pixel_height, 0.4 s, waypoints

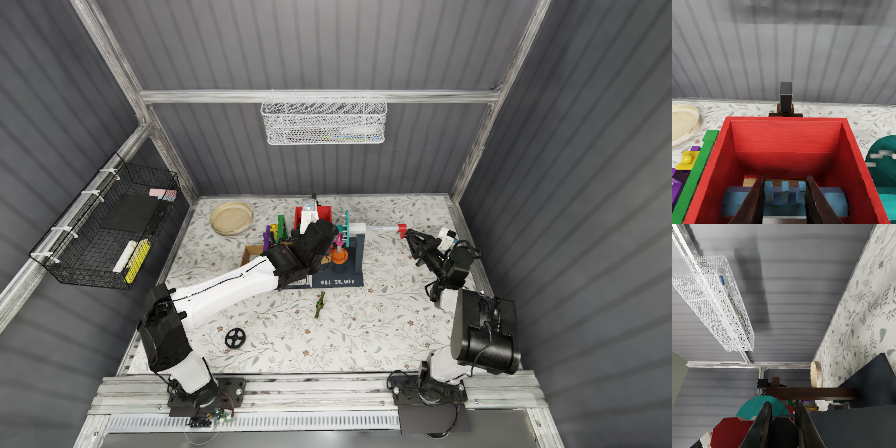R 227 693 516, -52 0 86, 0 100 0, 16. L -71 622 501, -3 37 93, 100 0 4, 26. Camera 894, -1 78 63, 100 1 0

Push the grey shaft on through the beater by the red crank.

R405235200501498500484 L313224270500500500474
